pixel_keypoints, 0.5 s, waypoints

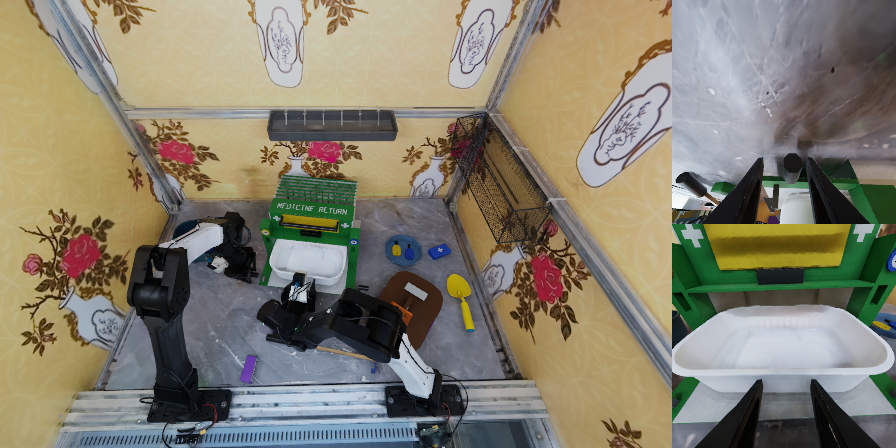R -97 184 918, 15 -61 78, 99 14 -9, 49. L -288 171 979, 24 66 72, 13 -75 65, 44. Camera 895, 1 -64 -77

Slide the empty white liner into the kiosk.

R463600550459555545482559547 L399545508419561511412589506
